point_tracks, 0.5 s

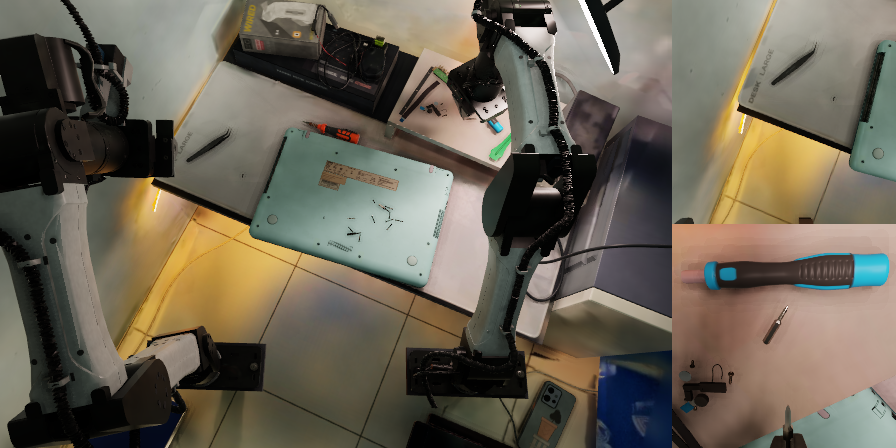R 236 -200 867, -2 27 96, 51 83 -22, 3. L -265 -102 636, 0 -17 99, 100 3 0, 94. Camera 892, 1 -30 -95
0: (488.3, 75.8, 0.751)
1: (463.4, 108.3, 0.870)
2: (470.5, 118.2, 0.865)
10: (89.7, 148.1, 0.518)
11: (178.9, 148.0, 0.636)
12: (92.6, 145.5, 0.636)

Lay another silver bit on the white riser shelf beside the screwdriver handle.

0: (492.8, 84.0, 0.792)
1: (469.0, 117.3, 0.908)
2: (475.2, 125.5, 0.903)
10: (89.7, 148.1, 0.518)
11: (178.9, 148.0, 0.636)
12: (92.7, 145.5, 0.636)
